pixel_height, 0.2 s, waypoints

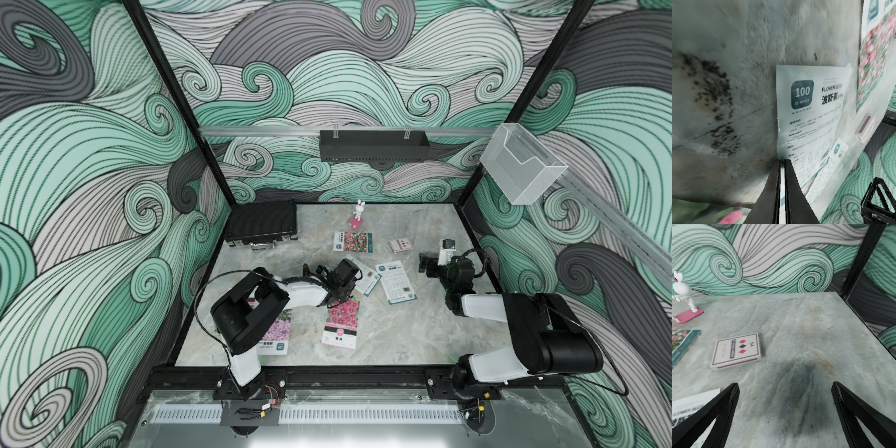R 374 715 441, 4 41 91, 100 -1 -4, 90. L 51 781 359, 35 82 46, 50 -58 65, 3. Camera 795, 0 77 64, 100 0 0

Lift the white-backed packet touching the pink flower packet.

R434256081500500500500 L350282037501500499497
